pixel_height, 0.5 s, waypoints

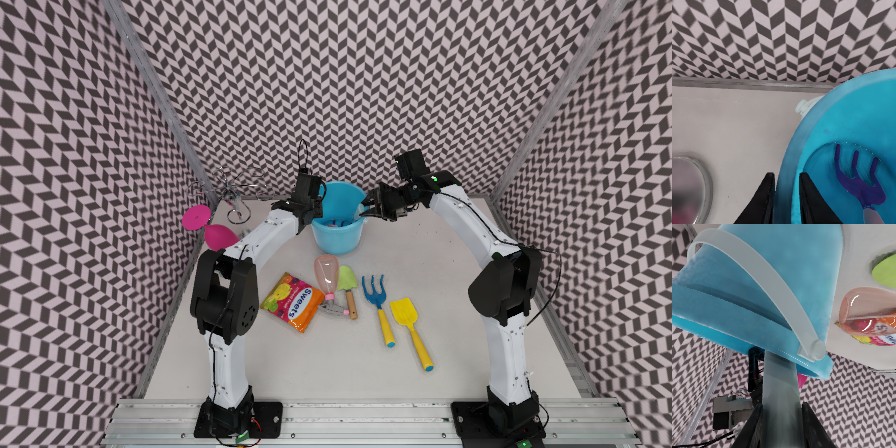R 72 575 522, -75 62 22, 4 37 -93, 28. L -105 624 593, -8 63 77, 100 3 9, 19. Camera 798, -1 77 63, 100 1 0

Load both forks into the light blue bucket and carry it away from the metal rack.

R361213210494499503472 L306204174500500500481
